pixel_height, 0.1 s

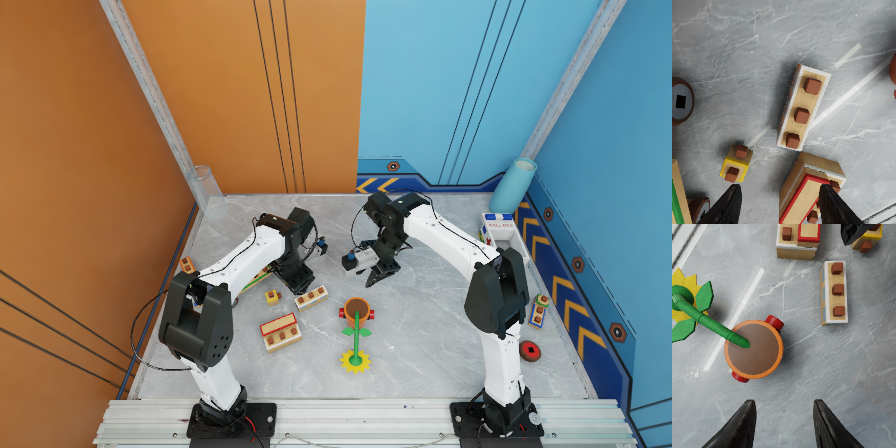R 69 727 435, -42 88 -22, -49 -1 87, 41. L -115 760 436, 3 100 5, 69 1 -72, 55. Camera 871, -1 76 65, 100 1 0

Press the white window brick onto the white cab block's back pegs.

R373280141503498502499 L308290083493526505500
